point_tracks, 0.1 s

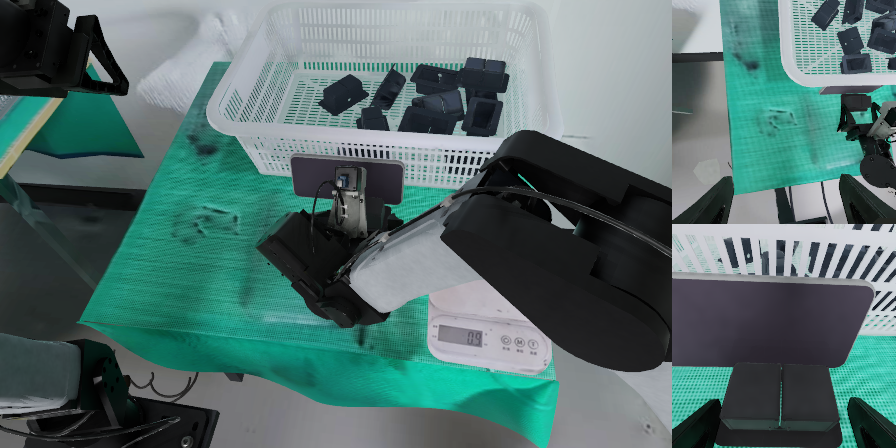R 37 -7 690, 24 -48 84, 97 7 -24, 90. L -254 -142 484, 31 19 93, 94 5 -33, 78. Camera 565, -9 -60 -79
0: (342.5, 264.9, 0.589)
1: (325.0, 216.7, 0.703)
2: (399.3, 221.7, 0.677)
10: (-34.4, 15.1, 0.372)
11: (125.7, 83.5, 0.468)
12: (51.9, 87.7, 0.500)

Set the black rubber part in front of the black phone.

0: (334.5, 269.8, 0.546)
1: (315.4, 215.0, 0.658)
2: (395.4, 222.5, 0.634)
10: (-34.2, 15.1, 0.373)
11: (125.5, 83.7, 0.469)
12: (51.9, 87.9, 0.500)
